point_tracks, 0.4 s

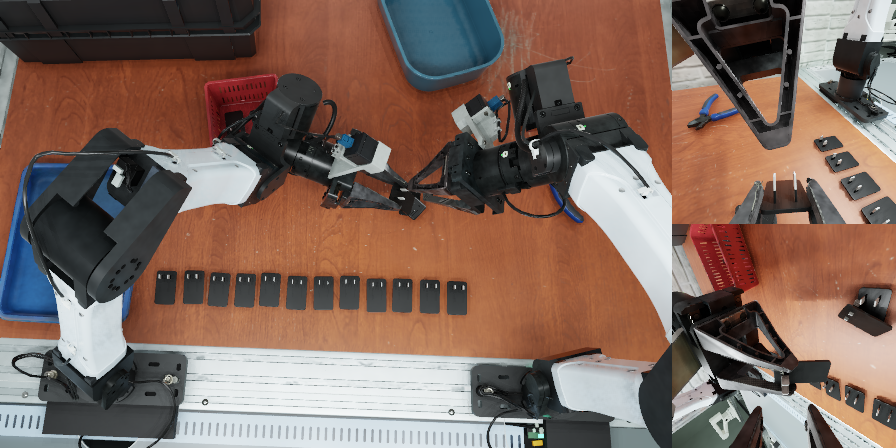R 116 -47 748, -73 16 66, 66 40 63, 31. L 80 -42 782, 93 36 10, -33 91 -24, 29. Camera 855, 2 -26 -96
0: (510.0, 167.5, 0.668)
1: (413.4, 179.5, 0.732)
2: (435.5, 196.5, 0.764)
10: (313.1, 160.9, 0.769)
11: (389.1, 209.6, 0.776)
12: (399.9, 177.7, 0.788)

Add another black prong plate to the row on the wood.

0: (509.9, 167.6, 0.668)
1: (413.4, 179.6, 0.732)
2: (435.0, 196.4, 0.764)
10: (311.9, 162.1, 0.774)
11: (387.7, 209.4, 0.780)
12: (397.3, 181.8, 0.791)
